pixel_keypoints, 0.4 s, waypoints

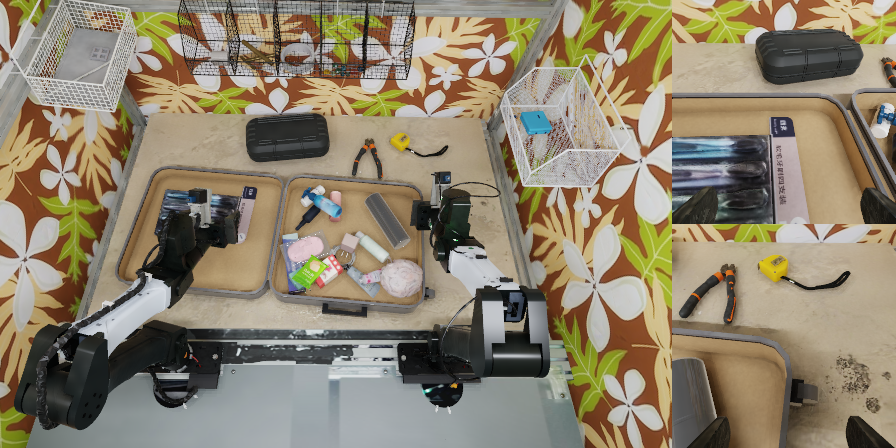R 240 -54 985, -5 -47 88, 100 -2 5, 71. L -285 -27 941, 22 -60 77, 98 14 -17, 87. Camera 958, 2 -47 -88

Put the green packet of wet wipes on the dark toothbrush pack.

R609481496576478507605481512 L377531471424513488387500495
